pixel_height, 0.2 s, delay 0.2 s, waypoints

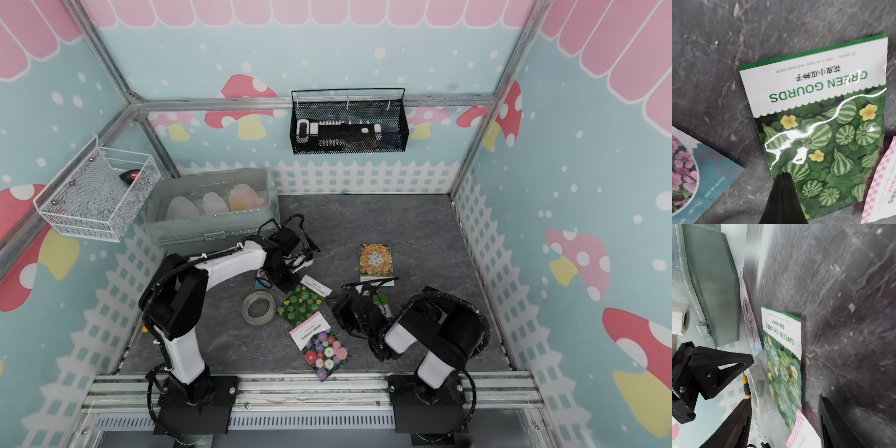R -12 848 350, -68 45 58, 35 89 -29, 49. L -140 846 405, 22 98 0, 70 -16 -69, 0. Camera 889, 0 78 62, 100 0 0

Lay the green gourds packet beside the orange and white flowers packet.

R331303045501499501501 L292288043500500501500
